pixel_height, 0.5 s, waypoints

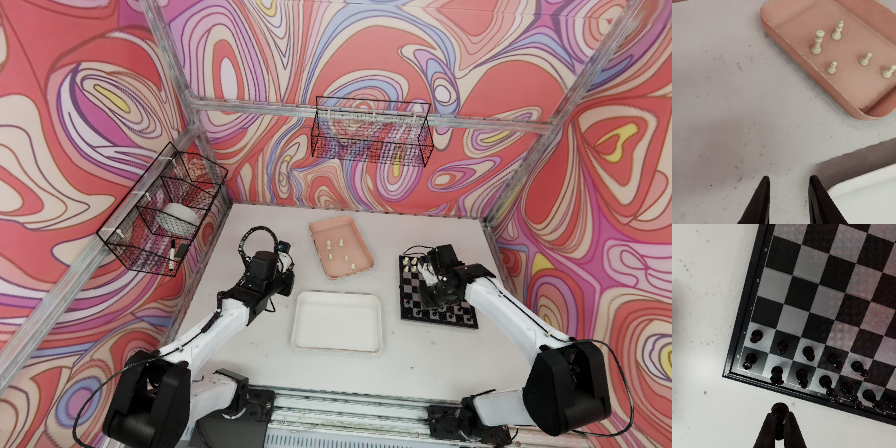R 295 770 363, -5 97 24, 99 1 17, 7. L -133 748 440, 24 66 71, 95 0 -32, 22. Camera 882, 2 76 65, 100 -3 0

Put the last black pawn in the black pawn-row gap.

R456300106501530499496 L287273134500500500501
